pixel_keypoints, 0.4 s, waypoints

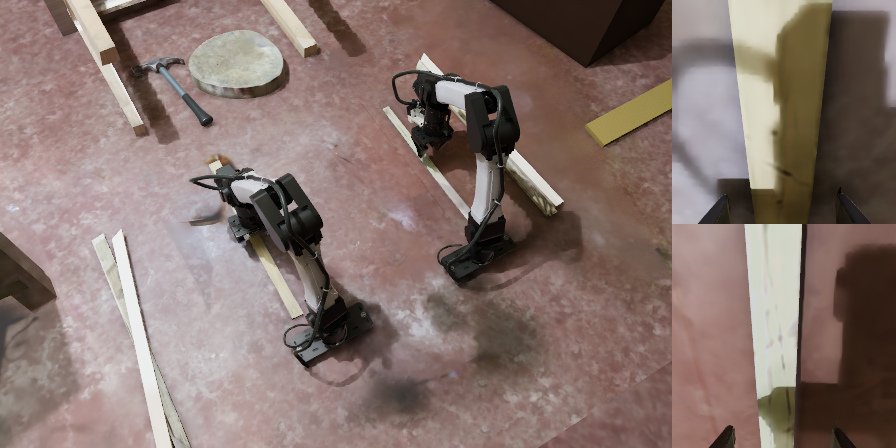R 266 -211 1561, 2 53 85, 89 -40 24, 50. L -217 33 1451, 0 50 87, 88 -42 24, 56. Camera 1292, 0 -50 -87

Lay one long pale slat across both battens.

R621335474602385478624369479 L412482500431508500405526500
